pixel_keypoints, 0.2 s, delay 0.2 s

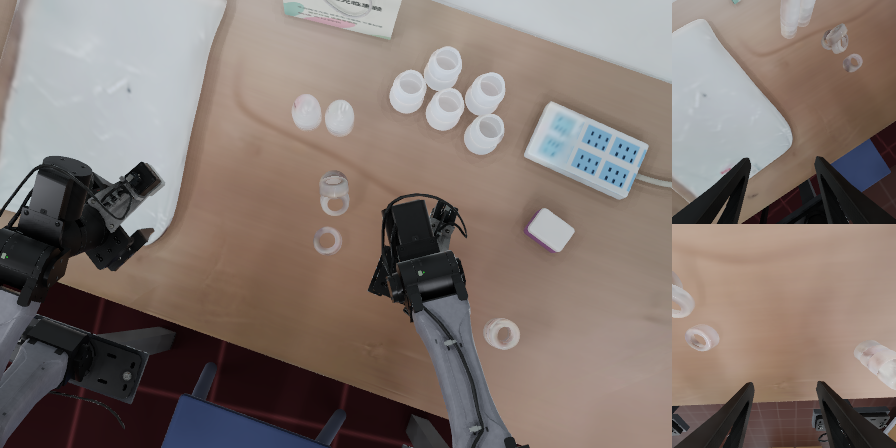R 109 85 1313, 1 8 100, 92 38 -4, 67. L -280 -15 1251, 37 -20 91, 62 78 -8, 69. Camera 1412, 0 -9 -100

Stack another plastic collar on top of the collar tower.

R534544515505525514559575513 L241511500317524500275444500
